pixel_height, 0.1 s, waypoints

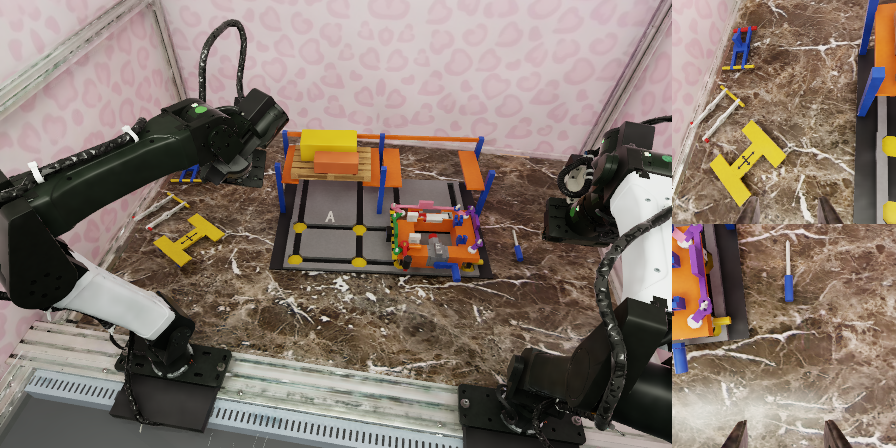R 389 538 464, 7 91 41, 99 -1 -16, 42. L -191 502 592, -23 72 66, 97 25 7, 33. Camera 746, 0 74 67, 100 0 0

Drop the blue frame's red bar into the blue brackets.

R560236209500500500502 L236172239499501499500
